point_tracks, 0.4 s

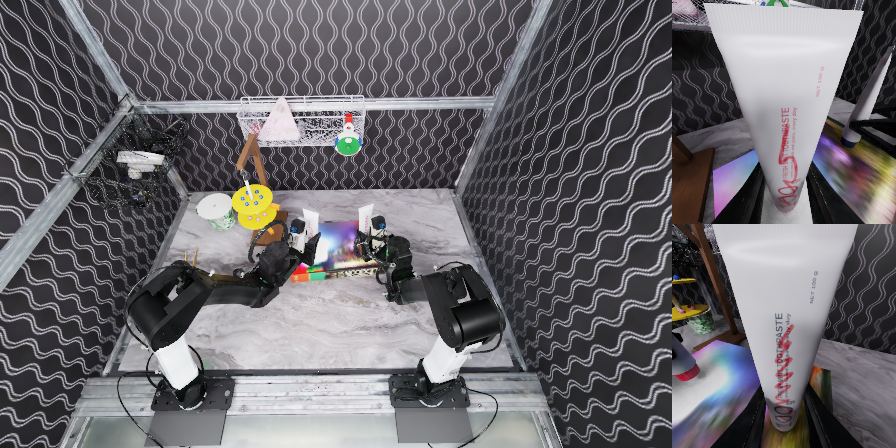R 90 23 898, -43 -60 68, 90 -33 28, 37. L -73 30 874, 48 -60 65, 88 36 -31, 37. Camera 867, -1 -63 -78
0: (385.7, 257.0, 0.817)
1: (356.8, 234.3, 0.890)
2: (372.5, 228.2, 0.906)
10: (289.3, 260.6, 0.797)
11: (320.1, 237.4, 0.866)
12: (304.3, 230.5, 0.883)

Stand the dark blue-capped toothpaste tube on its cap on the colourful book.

0: (385.4, 253.9, 0.810)
1: (361.5, 227.6, 0.884)
2: (367.2, 225.4, 0.890)
10: (289.0, 260.6, 0.796)
11: (314.9, 235.0, 0.869)
12: (309.3, 232.6, 0.875)
